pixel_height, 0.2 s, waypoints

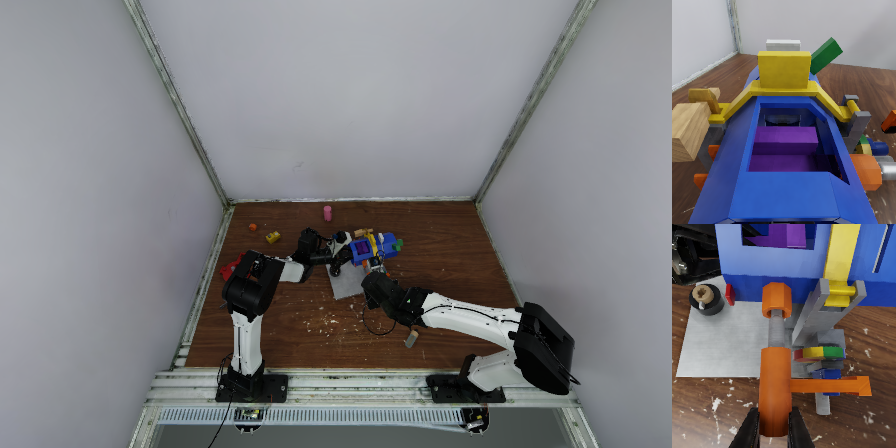R 111 793 398, -13 71 69, 97 -6 24, 20. L 51 799 529, 94 22 24, 25 -1 -97, 12. Camera 910, -1 77 64, 100 2 0

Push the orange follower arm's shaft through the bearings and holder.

R374284117500500500487 L354253111500500500488
